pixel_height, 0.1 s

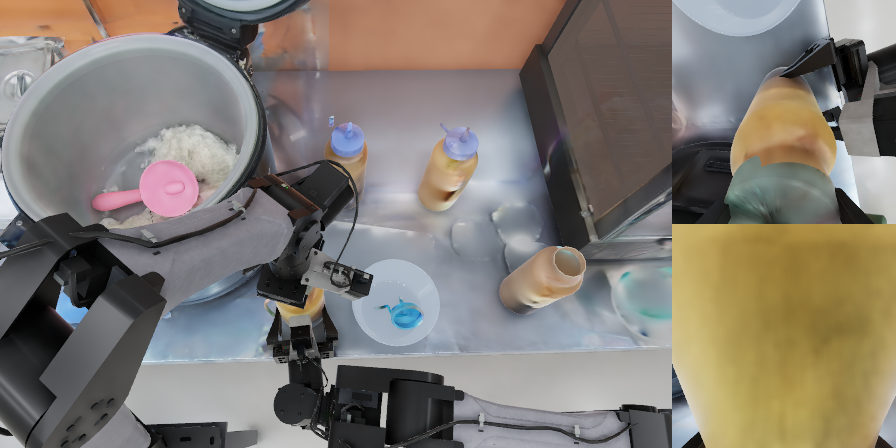R -47 823 189, -11 5 99, 99 -1 11, 74. L -50 683 201, 0 100 0, -27 0 -96, 57. Camera 885, 2 92 40, 100 -2 0

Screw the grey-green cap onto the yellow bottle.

R299309062500497501461 L294280202500500500459
